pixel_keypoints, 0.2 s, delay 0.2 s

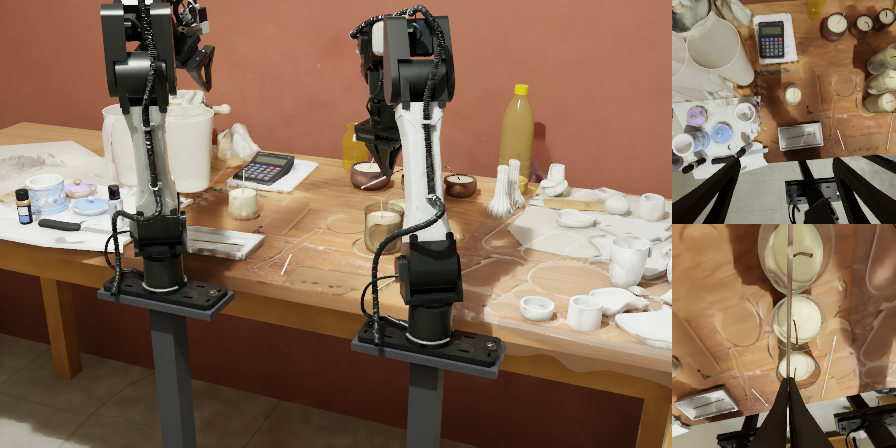R 96 -99 1440, 6 90 44, 79 23 -57, 2. L -273 -255 1400, 21 64 74, 90 16 -40, 94. Camera 602, 0 -92 -38

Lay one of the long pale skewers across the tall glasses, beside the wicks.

R548338506546429505554432507 L324207500
